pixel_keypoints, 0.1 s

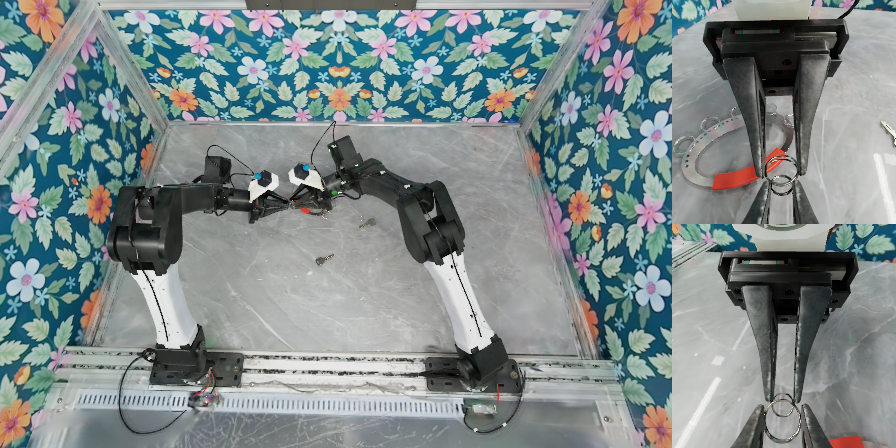R -109 -58 969, -90 36 25, -20 -84 50, 23. L -137 -52 969, 92 7 39, 15 85 -50, 14. Camera 879, -2 -49 -87

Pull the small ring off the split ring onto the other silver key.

R499440500460475502458459498 L399464497446476499445463495
